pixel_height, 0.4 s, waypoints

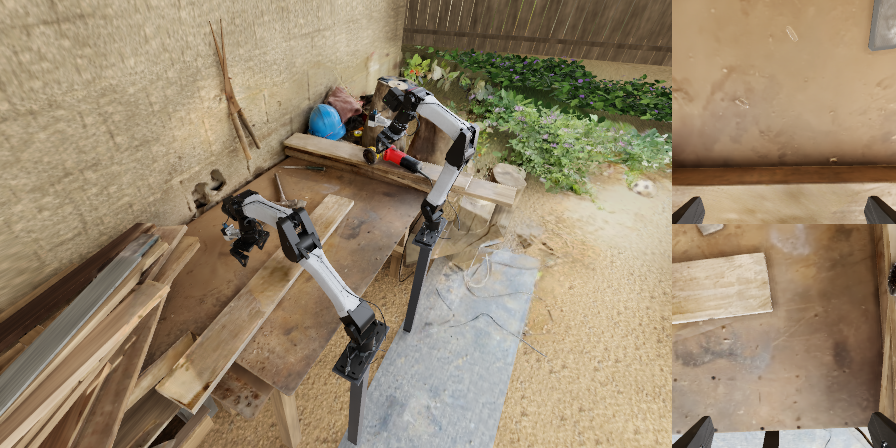R 194 616 1250, -37 90 23, 54 1 84, 95. L -301 849 862, -6 100 3, 45 0 89, 95. Camera 929, 0 63 77, 100 0 0

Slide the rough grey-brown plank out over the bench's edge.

L255257074497499496500
